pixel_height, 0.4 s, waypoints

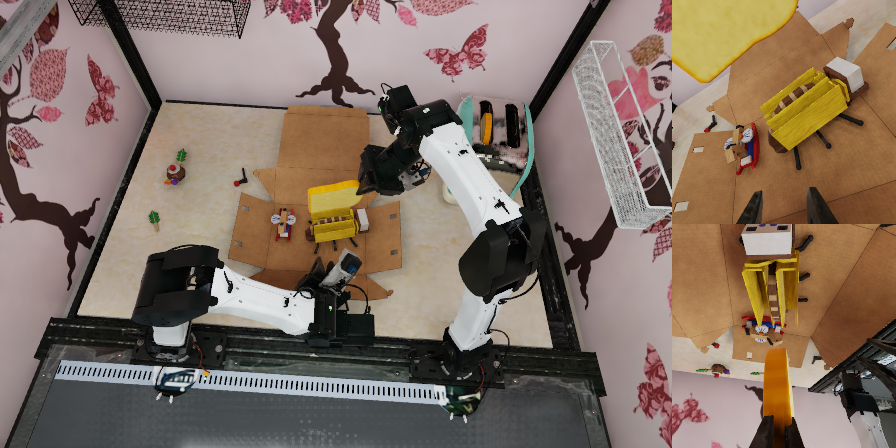R 65 689 480, -51 86 1, 22 13 -97, 7. L -12 796 355, 2 33 94, 82 53 -21, 27. Camera 915, 2 87 50, 100 -2 0

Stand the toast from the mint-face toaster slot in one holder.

R354199200491503501494 L324264120500500500499
